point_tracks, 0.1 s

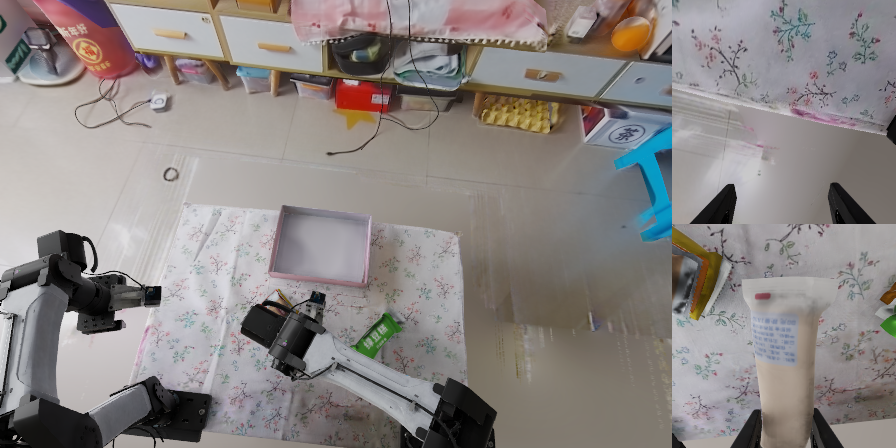R -61 273 765, -1 41 91, 97 23 -9, 33. L -457 185 782, -2 42 91, 15 90 -41, 62. Camera 920, 2 -41 -91
0: (302.6, 349.7, 0.656)
1: (294.4, 351.9, 0.768)
2: (319.0, 358.5, 0.763)
10: (87.9, 297.5, 0.673)
11: (119.4, 330.4, 0.766)
12: (123.0, 291.9, 0.799)

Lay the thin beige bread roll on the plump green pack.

0: (325.0, 345.7, 0.648)
1: (313.2, 344.8, 0.762)
2: (335.7, 355.0, 0.756)
10: (87.9, 297.4, 0.673)
11: (119.4, 330.5, 0.766)
12: (123.0, 291.6, 0.800)
